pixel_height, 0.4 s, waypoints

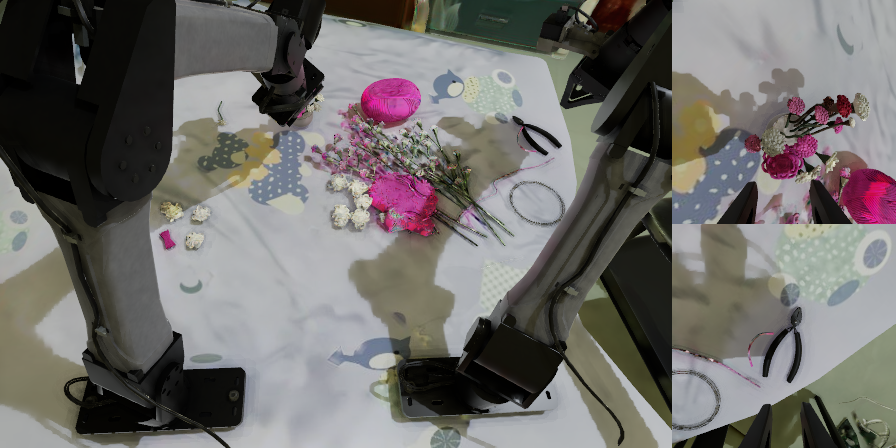R 404 443 527, -12 96 25, 64 -12 76, 23. L -63 478 539, 1 84 55, 64 -42 64, 39. Camera 562, 2 85 52, 100 -2 0

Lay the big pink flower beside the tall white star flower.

R572096120499501500499 L295104079500501500501
